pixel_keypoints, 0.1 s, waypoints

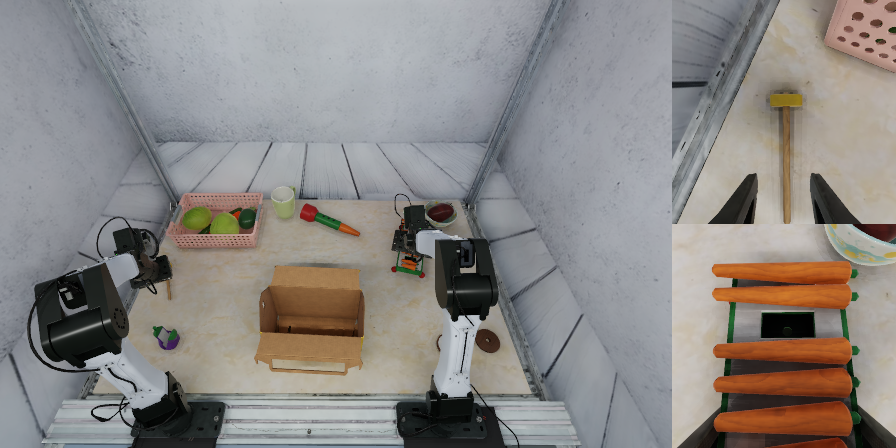R 255 71 1054, 17 12 98, 96 19 -19, 80. L -530 151 947, -21 23 95, 91 -30 27, 39. Camera 875, 1 -66 -75

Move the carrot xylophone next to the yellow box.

R574526457558528456577529471 L310569500337569501314580499
